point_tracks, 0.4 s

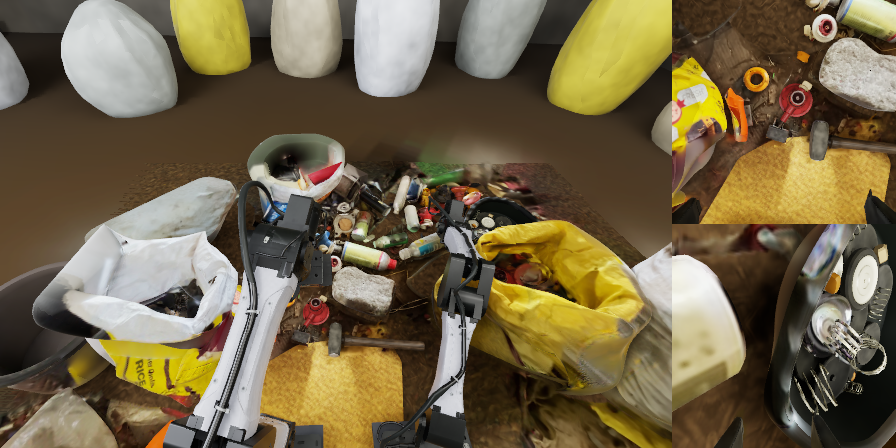R 458 62 1058, 62 20 76, 73 -50 -47, 35. L -80 109 641, -4 30 95, 100 -3 5, 92. Camera 849, 3 -70 -71
0: (453.8, 235.7, 0.967)
1: (457.5, 245.0, 1.071)
2: (472.0, 237.6, 1.045)
10: (293.7, 265.3, 0.527)
11: (324.9, 273.6, 0.644)
12: (272.8, 275.7, 0.638)

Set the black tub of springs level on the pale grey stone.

0: (454.1, 239.6, 0.987)
1: (461.3, 248.8, 1.084)
2: (474.9, 240.4, 1.056)
10: (293.7, 265.2, 0.527)
11: (324.9, 273.6, 0.644)
12: (272.8, 275.6, 0.638)
